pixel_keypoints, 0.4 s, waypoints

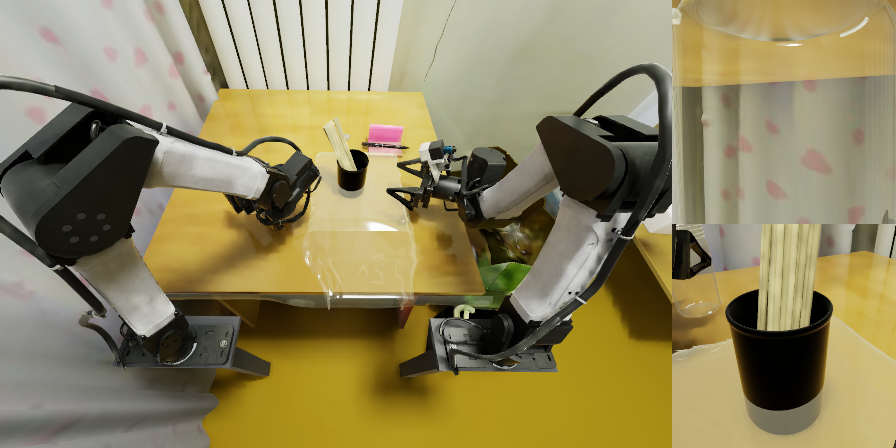R 151 -113 641, -91 -27 32, 41 -74 53, 91. L -227 -102 633, -67 -32 67, -69 61 -39, 77. Camera 567, 0 -55 -84

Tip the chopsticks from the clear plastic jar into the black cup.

R612445490554454488568406491 L429457506389455502419425502
